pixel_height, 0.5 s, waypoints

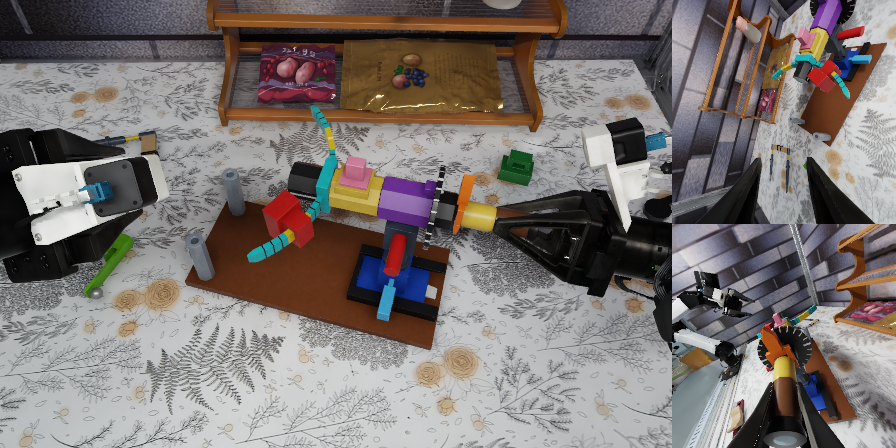R 173 417 308, -96 2 26, 25 43 87, 23. L -178 340 287, 47 52 71, 23 71 -67, 49. Camera 590, 1 81 59, 100 -1 0

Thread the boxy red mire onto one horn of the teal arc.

R510223173535499490477 L113200237514509484501
